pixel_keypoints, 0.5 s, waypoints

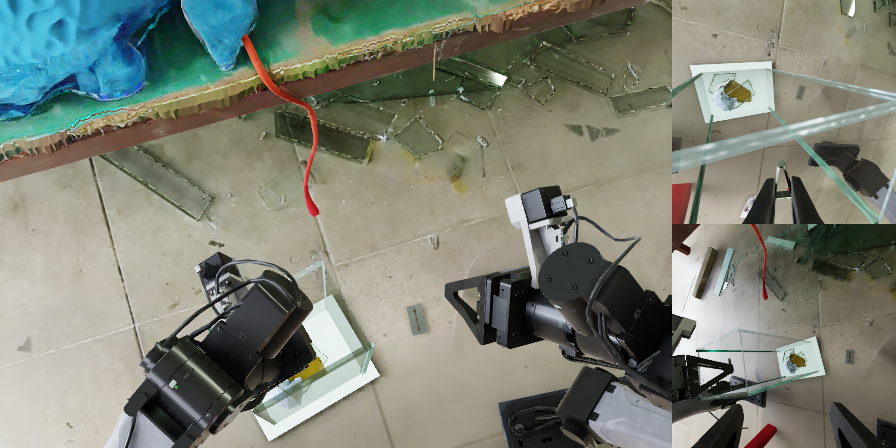R 145 63 934, -60 -18 78, 80 -11 59, 63. L -51 133 1011, 30 -1 95, 81 -53 -26, 13. Camera 1321, 0 -25 -97

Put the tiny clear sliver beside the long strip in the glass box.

R736638500614600501668583498 L411704500471663498437695501
